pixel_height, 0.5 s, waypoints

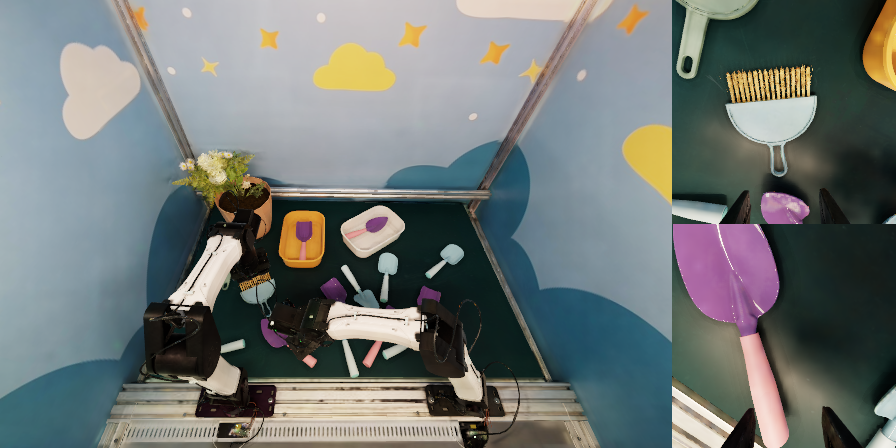R -59 806 248, -15 98 13, 75 3 66, 44. L -222 732 421, -1 99 16, 91 -6 41, 43. Camera 872, 2 76 65, 100 -3 0

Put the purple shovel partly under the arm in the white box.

R300347054502483497500 L250278148503493497501
